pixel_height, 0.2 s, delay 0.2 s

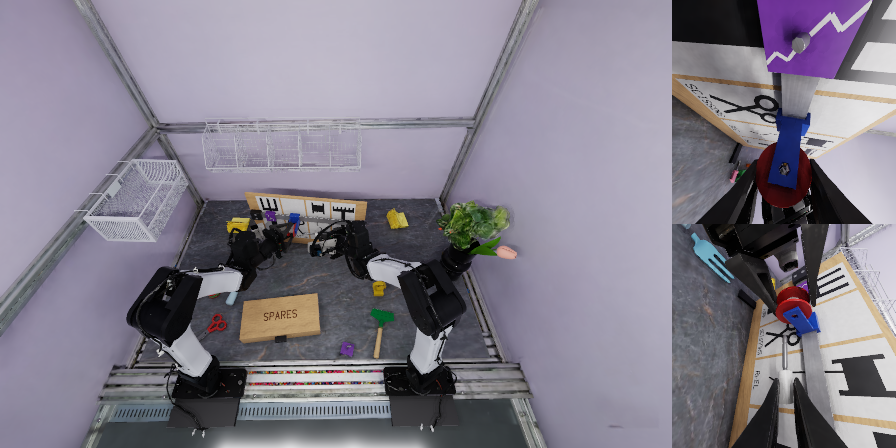R -59 726 542, -74 31 60, 6 -85 52, 14. L -165 713 555, 60 15 79, 2 -99 17, 47. Camera 886, -1 77 63, 100 1 0

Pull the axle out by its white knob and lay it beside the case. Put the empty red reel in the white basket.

R323234174503498501493 L290231173500500500493
